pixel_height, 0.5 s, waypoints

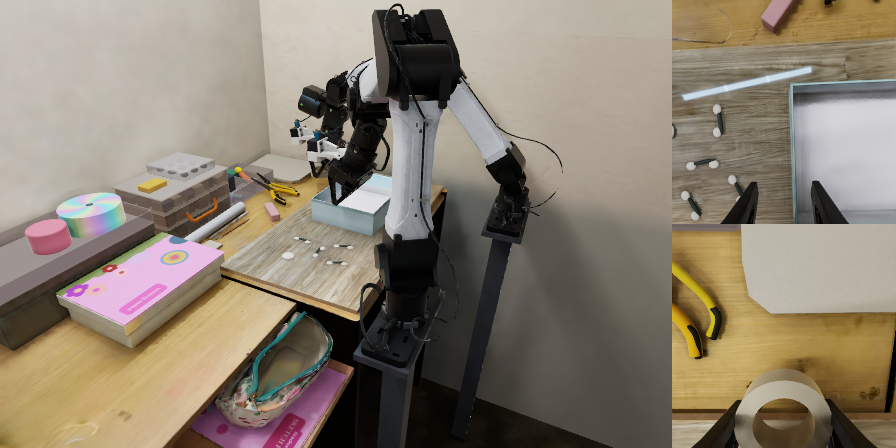R -41 450 1137, -23 96 14, 46 -2 89, 59. L 12 403 860, -32 93 19, 51 0 86, 42. Camera 489, 0 48 88, 100 0 0

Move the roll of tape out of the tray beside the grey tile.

R317169037500499505458 L341197084498500499499
